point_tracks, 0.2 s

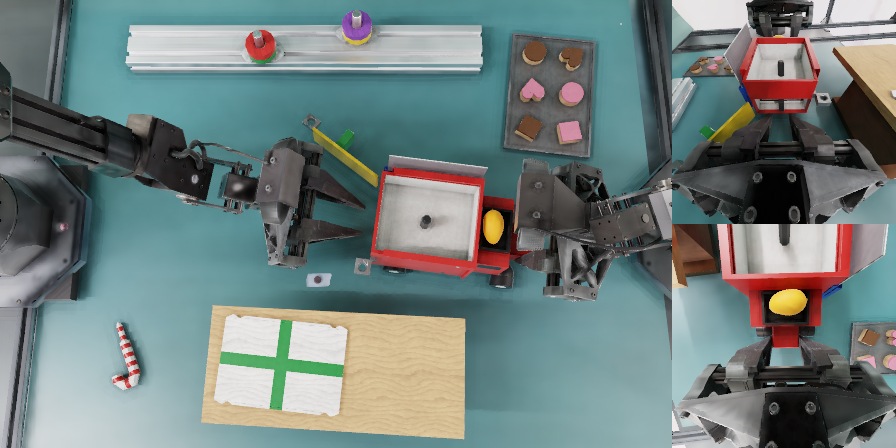R 235 23 753, -37 16 91, 14 -97 22, 40. L 24 -7 766, 92 21 33, -14 97 -21, 28. Camera 796, -4 -23 -97
0: (598.4, 228.2, 0.643)
1: (522.5, 266.2, 0.747)
2: (525.9, 219.4, 0.760)
10: (264.5, 197.5, 0.726)
11: (352.7, 236.9, 0.761)
12: (357.7, 200.4, 0.771)

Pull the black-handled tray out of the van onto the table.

0: (598.4, 228.2, 0.643)
1: (523.1, 260.0, 0.748)
2: (525.5, 225.5, 0.758)
10: (264.1, 197.6, 0.726)
11: (352.2, 237.2, 0.761)
12: (357.3, 200.4, 0.772)
